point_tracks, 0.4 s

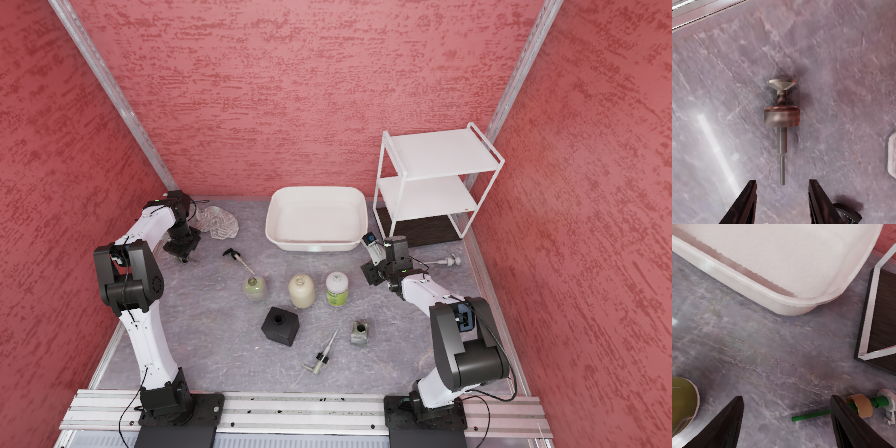R 114 124 941, -31 -5 95, 84 -48 25, 65. L -496 97 992, -21 56 80, 32 -73 60, 37. Camera 898, 0 -64 -77
0: (390.2, 270.7, 0.827)
1: (360.9, 269.9, 0.930)
2: (382.7, 256.3, 0.952)
10: (180.3, 233.7, 0.896)
11: (193.1, 246.4, 1.009)
12: (182.5, 259.8, 0.975)

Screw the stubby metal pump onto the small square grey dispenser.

0: (390.2, 270.7, 0.827)
1: (360.9, 269.8, 0.931)
2: (382.7, 256.3, 0.952)
10: (180.4, 238.8, 0.922)
11: (193.3, 250.1, 1.036)
12: (183.2, 263.1, 1.003)
